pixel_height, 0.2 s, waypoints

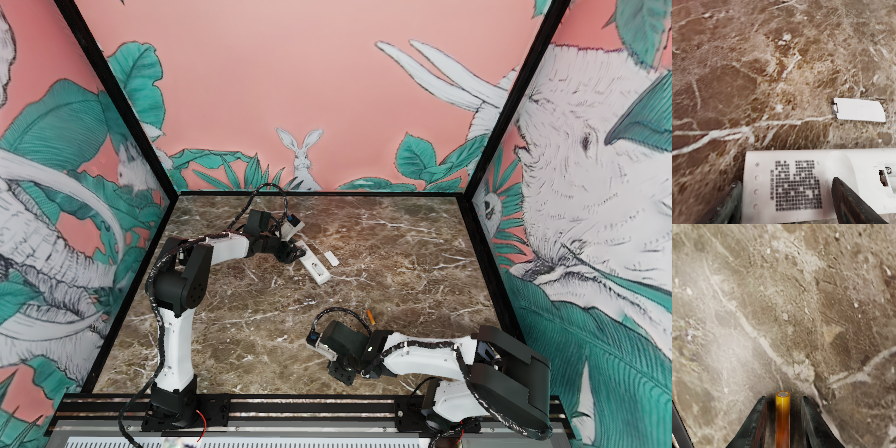R 0 866 235, -38 91 17, 41 0 91, 26. L -125 853 595, 67 65 35, 57 -16 -80, 65. Camera 880, 0 77 63, 100 0 0

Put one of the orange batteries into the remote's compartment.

R334362014500500500499 L298248027500500500499
